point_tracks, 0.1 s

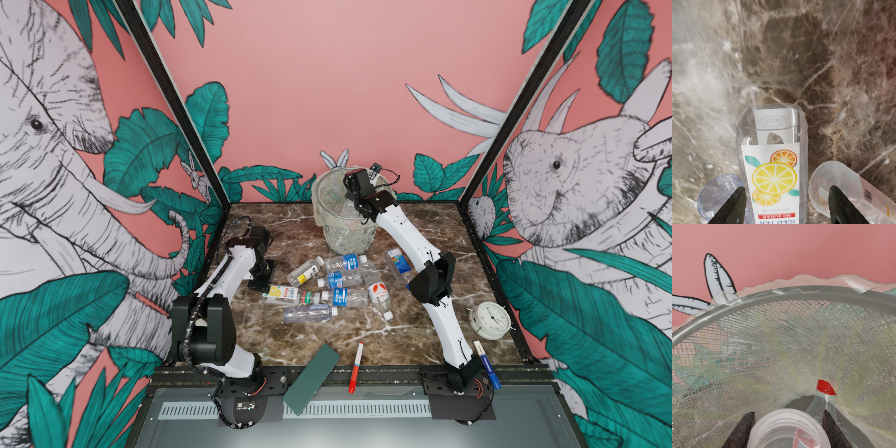R 93 -125 911, 7 -34 94, 89 44 10, 39. L -235 208 853, 2 60 80, 11 -79 60, 50. Camera 890, 0 -63 -78
0: (362.3, 198.0, 0.798)
1: (354.0, 186.4, 0.908)
2: (368.2, 193.7, 0.914)
10: (258.8, 268.2, 0.757)
11: (270.9, 274.9, 0.873)
12: (265.4, 293.9, 0.832)

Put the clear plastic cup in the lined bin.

0: (361.5, 197.7, 0.796)
1: (354.1, 185.7, 0.904)
2: (367.7, 192.6, 0.910)
10: (258.1, 269.9, 0.755)
11: (269.4, 277.8, 0.870)
12: (263.9, 296.8, 0.826)
